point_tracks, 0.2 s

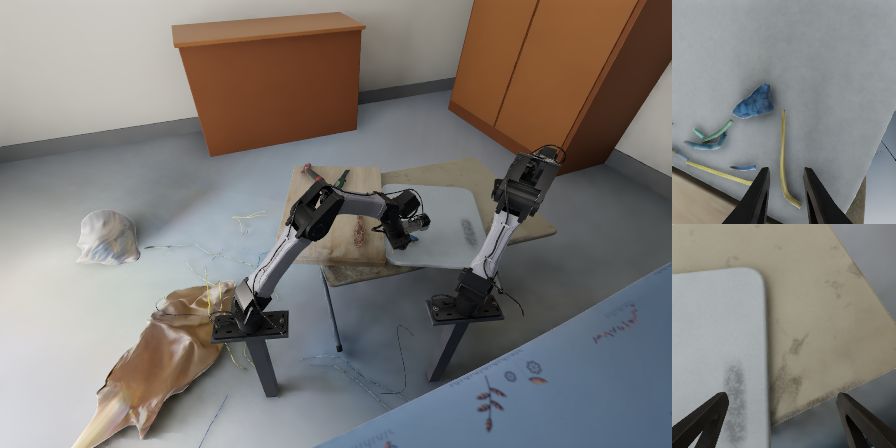R 602 -93 1165, 3 24 97, 98 16 -7, 91. L 228 68 1149, 37 49 79, 29 75 -59, 29. Camera 853, 0 -73 -68
0: (525.0, 185.6, 1.049)
1: (490.9, 195.0, 1.169)
2: (523.2, 199.9, 1.161)
10: (393.8, 227.2, 1.054)
11: (404.6, 249.3, 1.135)
12: (398.8, 238.2, 1.164)

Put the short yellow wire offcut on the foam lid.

0: (524.9, 185.6, 1.049)
1: (490.8, 195.0, 1.169)
2: (523.3, 199.9, 1.161)
10: (385.7, 212.1, 0.999)
11: (399.3, 237.3, 1.077)
12: (390.2, 223.3, 1.114)
